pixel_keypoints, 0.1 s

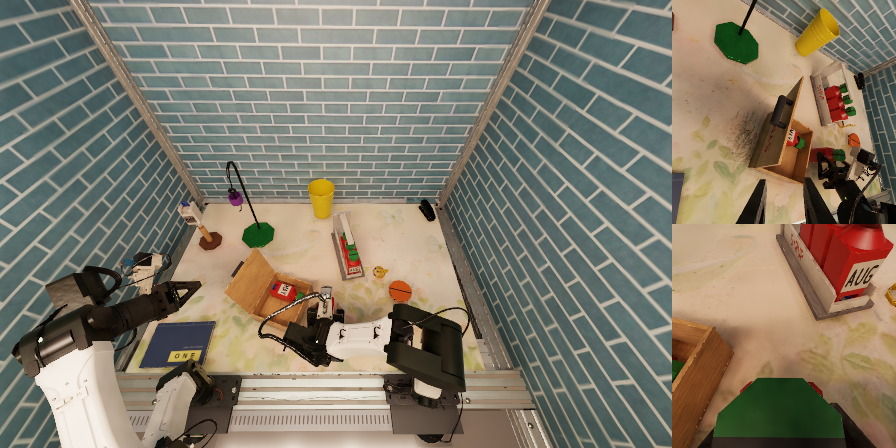R -27 267 749, 6 -27 96, 100 5 -5, 64. L -349 155 560, 41 -17 90, 82 -37 -45, 26. Camera 801, 1 -64 -77

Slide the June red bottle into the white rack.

R488661500480622500503623501 L299633500362592503354597497
